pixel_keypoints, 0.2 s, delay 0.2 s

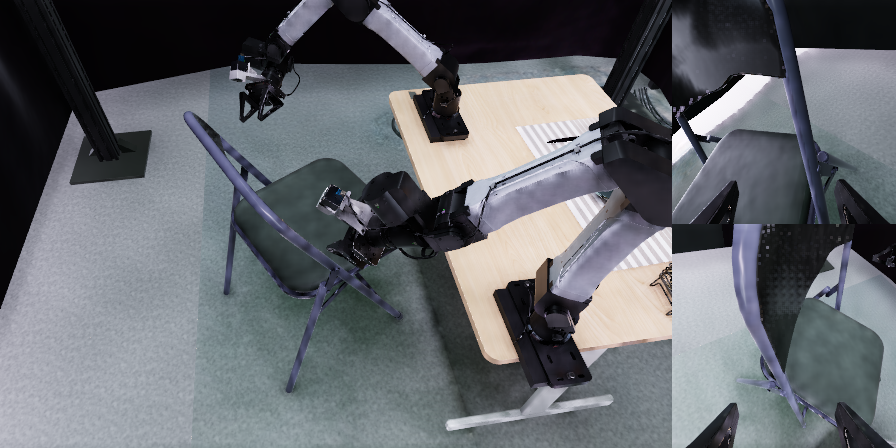R 9 15 845, -65 4 76, 40 -83 39, 70. L -218 -279 1205, -35 89 -30, -76 -8 65, 70. Camera 761, 0 -64 -77

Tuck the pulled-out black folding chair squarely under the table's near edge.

R538517501479543498497481489 L425300503395353488419352501
